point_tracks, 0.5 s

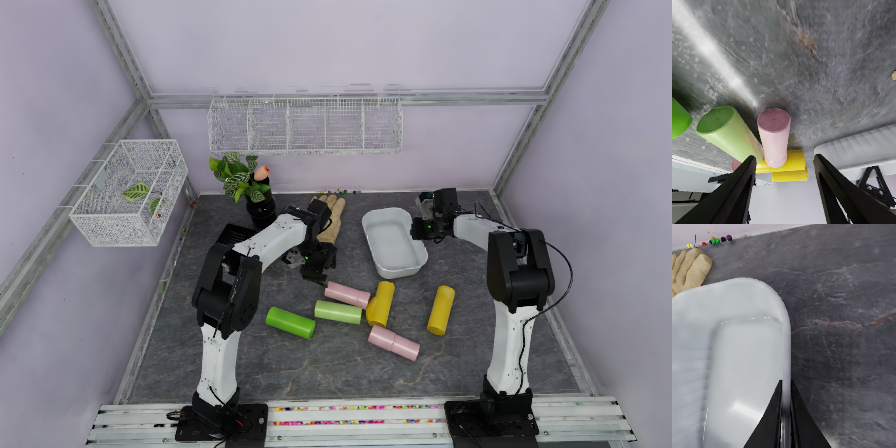R 253 24 1049, -33 12 94, 94 3 33, 4. L -22 145 908, 34 65 68, 32 -76 57, 59. Camera 872, 0 -64 -77
0: (436.3, 227.4, 0.937)
1: (410.2, 231.3, 1.045)
2: (416.7, 231.4, 1.053)
10: (311.6, 250.1, 0.826)
11: (332.6, 263.6, 0.931)
12: (323.4, 287.5, 0.886)

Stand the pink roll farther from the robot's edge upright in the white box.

0: (435.5, 227.3, 0.937)
1: (410.1, 231.4, 1.046)
2: (415.4, 231.5, 1.053)
10: (311.9, 251.5, 0.825)
11: (332.3, 267.3, 0.927)
12: (323.3, 290.3, 0.879)
